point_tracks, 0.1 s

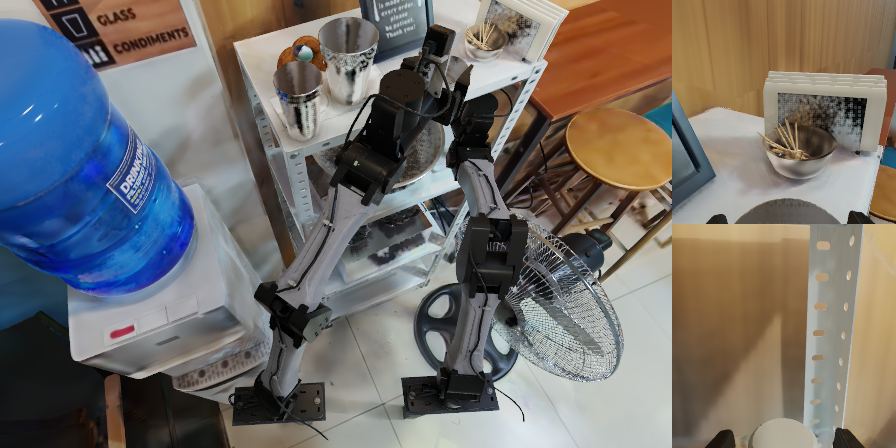R 247 -356 889, -25 -91 34, 97 -23 10, 52. L 185 -258 616, 57 -75 33, 82 49 -31, 61. Camera 458, -2 -50 -87
0: (460.2, 113.3, 0.848)
1: (427.0, 74.9, 0.885)
2: (456.0, 68.9, 0.892)
10: (412.3, 113.8, 0.577)
11: (473.0, 74.5, 0.604)
12: (427.4, 56.4, 0.629)

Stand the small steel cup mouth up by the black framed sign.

0: (460.2, 112.9, 0.848)
1: (427.3, 74.3, 0.884)
2: (456.0, 68.5, 0.891)
10: (412.3, 113.8, 0.577)
11: (472.0, 74.0, 0.604)
12: (428.2, 56.7, 0.628)
